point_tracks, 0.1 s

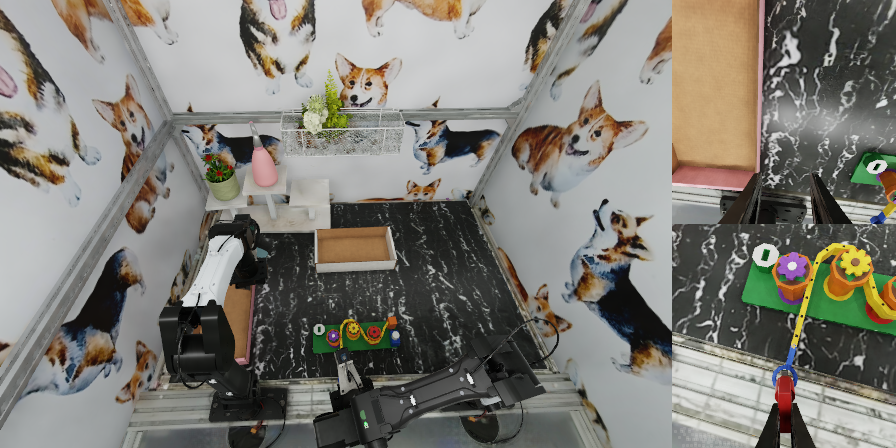R 25 408 707, -19 11 98, 95 -23 21, 7. L -240 182 820, 0 65 76, 98 -16 13, 33. Camera 895, 0 -65 -76
0: (358.2, 408.9, 0.590)
1: (340.8, 385.4, 0.705)
2: (350.8, 381.7, 0.710)
10: (244.7, 263.8, 0.728)
11: (264.1, 283.8, 0.823)
12: (245.9, 287.3, 0.816)

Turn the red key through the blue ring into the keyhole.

0: (359.1, 412.4, 0.594)
1: (342.8, 388.0, 0.709)
2: (350.1, 385.2, 0.713)
10: (244.7, 263.8, 0.728)
11: (264.2, 283.9, 0.823)
12: (245.8, 287.3, 0.816)
